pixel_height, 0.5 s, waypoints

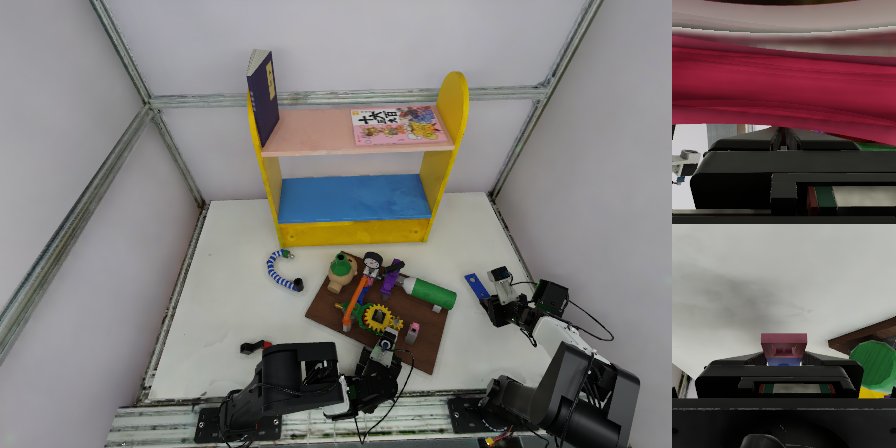R 426 823 403, -19 71 68, -96 0 -28, 34. L 133 833 301, 45 22 86, -89 0 46, 4. Camera 877, -1 76 65, 100 2 0

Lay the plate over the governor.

R489301054502501500487 L385347004492506519496
